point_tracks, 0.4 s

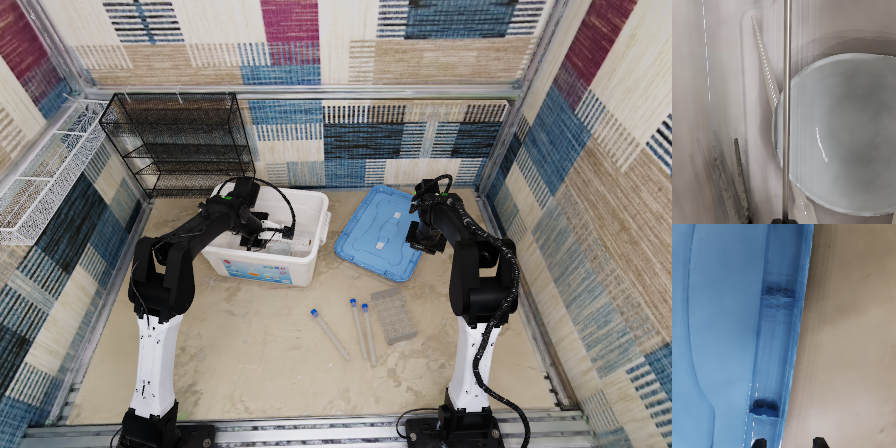R 246 70 1000, 9 45 89, 93 27 -23, 22. L -203 43 1046, 25 33 91, -15 94 -30, 2. Camera 886, 0 -63 -77
0: (429.1, 230.4, 0.893)
1: (415.7, 246.8, 1.005)
2: (430.3, 251.0, 0.995)
10: (247.9, 225.1, 0.937)
11: (266.4, 242.1, 1.043)
12: (268.0, 235.1, 1.049)

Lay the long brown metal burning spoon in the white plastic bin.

0: (429.1, 230.3, 0.893)
1: (415.6, 246.7, 1.005)
2: (430.4, 251.0, 0.995)
10: (252.7, 226.7, 0.960)
11: (271.1, 241.9, 1.067)
12: (272.4, 235.5, 1.072)
